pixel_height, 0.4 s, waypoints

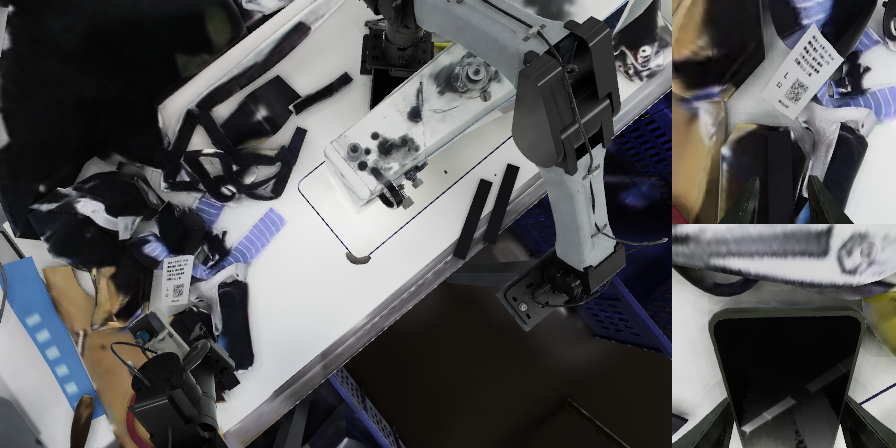R 102 760 359, 1 100 -1, 100 -1 -9, 74. L -227 698 -100, -30 81 51, 84 -4 54, 36. Camera 773, 0 99 11, 100 0 0

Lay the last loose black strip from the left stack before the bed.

R396064052500500500482 L192337075500500500501
